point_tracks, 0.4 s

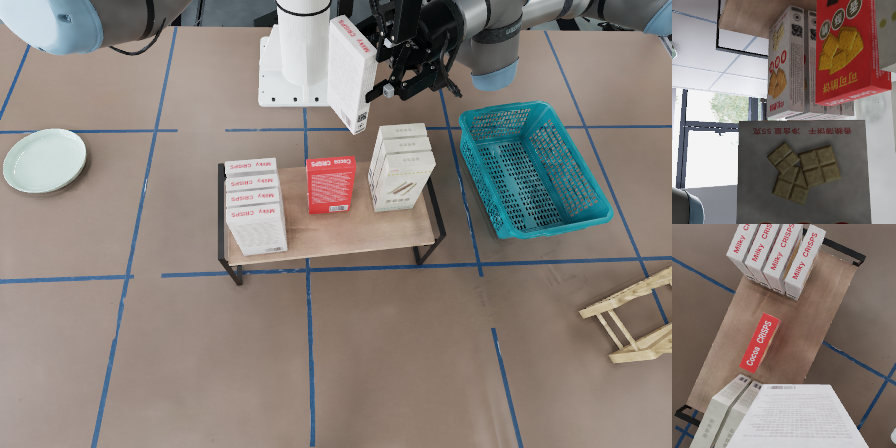R 35 -243 476, -5 42 91, -53 -78 33, 87. L 24 -213 533, -84 54 -11, 54 78 -32, 76. Camera 798, 5 -41 -91
0: (376.9, -66.6, 0.367)
1: (386.7, 64.3, 0.458)
2: (340.8, 14.0, 0.494)
10: (418.7, 39.3, 0.546)
11: (370.8, 100.8, 0.518)
12: (334.5, 58.2, 0.549)

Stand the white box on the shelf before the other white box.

0: (377.5, -66.2, 0.368)
1: (384.4, 61.3, 0.461)
2: (343.7, 16.7, 0.493)
10: (418.6, 39.3, 0.546)
11: (370.7, 100.7, 0.518)
12: (334.5, 58.3, 0.549)
